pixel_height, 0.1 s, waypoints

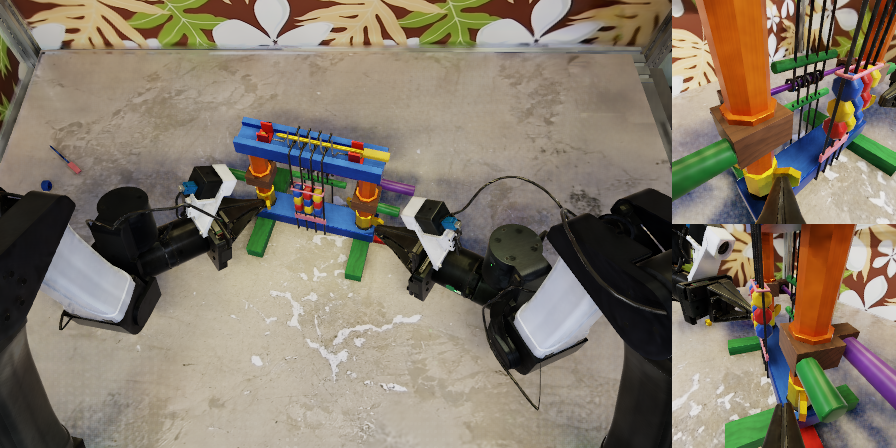R 58 644 332, -82 16 55, 56 -2 83, 0. L -119 648 378, 80 20 56, 57 -1 -82, 0. Camera 720, -1 88 48, 100 1 0

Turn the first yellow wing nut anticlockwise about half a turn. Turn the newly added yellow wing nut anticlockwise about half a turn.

R378232071497502499500 L257207072500500500500
